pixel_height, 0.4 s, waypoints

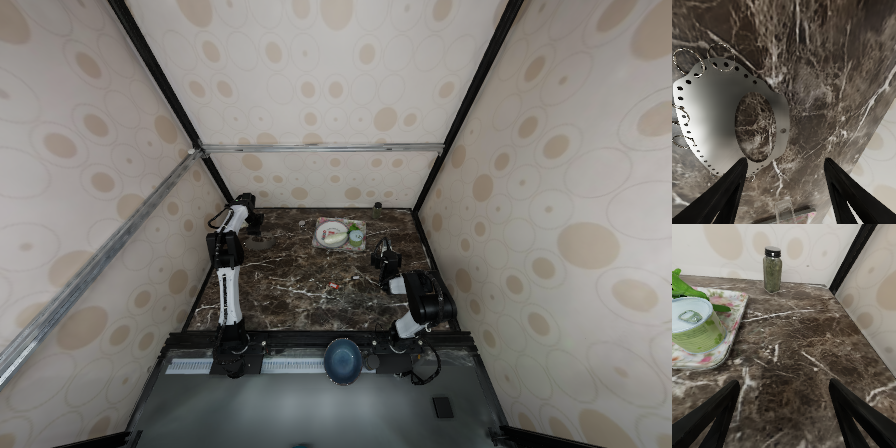R 247 829 503, 16 46 88, 98 -13 -12, 95. L -418 842 666, 0 97 24, -3 -24 97, 76. Camera 903, 0 77 64, 100 0 0

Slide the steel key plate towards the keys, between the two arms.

L261230047500500500499
